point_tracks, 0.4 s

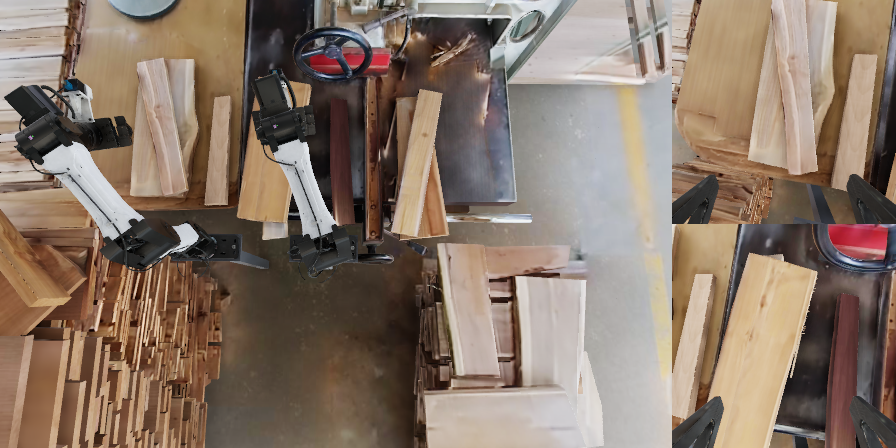R -127 -261 885, -8 -35 93, 99 -12 4, 95. L -550 -219 845, -13 -30 94, 98 -16 9, 95. Camera 1087, 0 -17 -98
0: (283.1, 124.9, 0.773)
1: (263.1, 123.1, 0.882)
2: (308.4, 118.0, 0.887)
10: (80.6, 136.7, 0.732)
11: (132.8, 130.0, 0.850)
12: (83.5, 136.6, 0.841)

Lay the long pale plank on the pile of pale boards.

0: (258.6, 124.6, 0.805)
1: (242.2, 118.8, 0.911)
2: (286.3, 115.0, 0.915)
10: (60.7, 144.5, 0.741)
11: (112.2, 134.6, 0.859)
12: (62.2, 142.2, 0.845)
